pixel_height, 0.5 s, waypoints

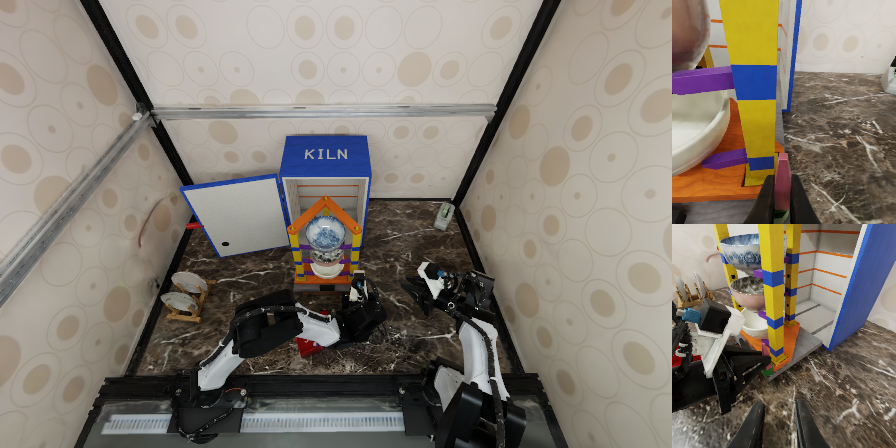R 201 722 387, -76 25 60, 62 0 79, 21. L 73 821 443, 7 21 98, 100 -5 -6, 11. Camera 907, 0 77 64, 100 0 0

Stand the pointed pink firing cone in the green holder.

R407282188500499501499 L359282086500500500516
